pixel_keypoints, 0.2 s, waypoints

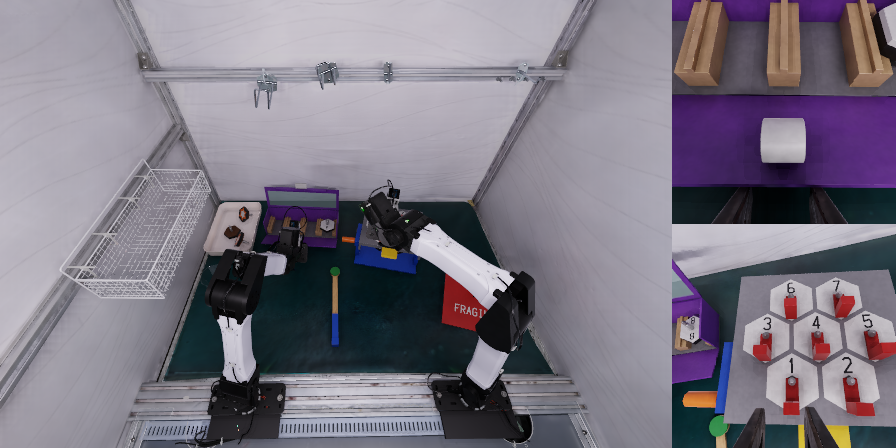R 146 9 832, 9 -8 99, 97 22 -7, 25. L -150 96 1054, 5 -9 99, 100 4 -5, 33. Camera 887, 0 -66 -75

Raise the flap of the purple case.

R551511500541502499553506500 L456536503467529502457528502
